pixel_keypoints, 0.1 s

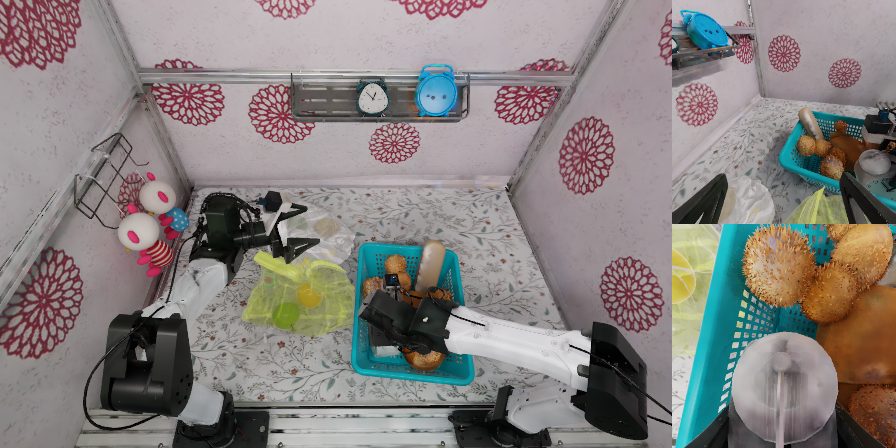R 117 238 801, -11 23 97, 99 -4 12, 62. L -66 2 778, 94 -18 29, 32 77 -55, 91. Camera 885, 0 -63 -78

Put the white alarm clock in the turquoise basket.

R565663513543661514560659506 L418516500478533498465472502
